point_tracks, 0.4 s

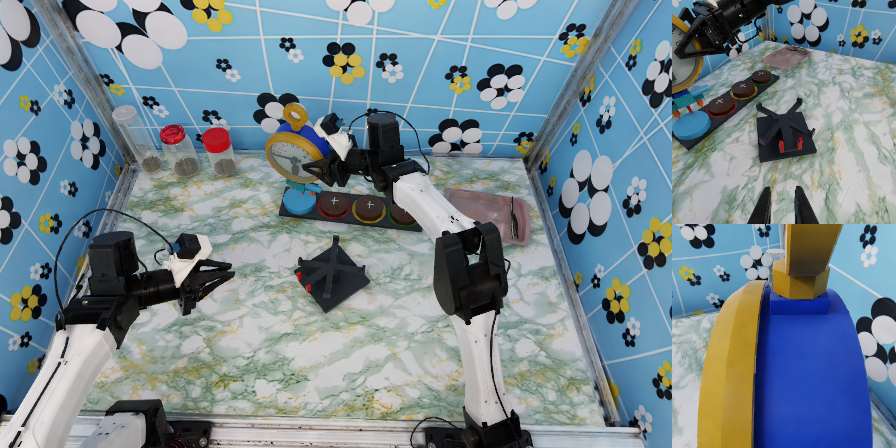R -50 -147 919, -89 -14 43, 38 -77 52, 57. L -200 87 750, 84 -16 51, 44 74 -50, 15. Camera 884, 1 -56 -83
0: (362.9, 162.2, 0.867)
1: (306.3, 170.2, 0.899)
2: (320.4, 146.4, 0.939)
10: (155.5, 287.2, 0.688)
11: (229.1, 279.4, 0.741)
12: (223.1, 264.0, 0.758)

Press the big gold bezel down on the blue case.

0: (390.9, 165.3, 0.861)
1: (336.5, 166.5, 0.904)
2: (342.8, 155.0, 0.923)
10: (155.5, 287.2, 0.688)
11: (229.1, 279.4, 0.741)
12: (223.1, 263.9, 0.758)
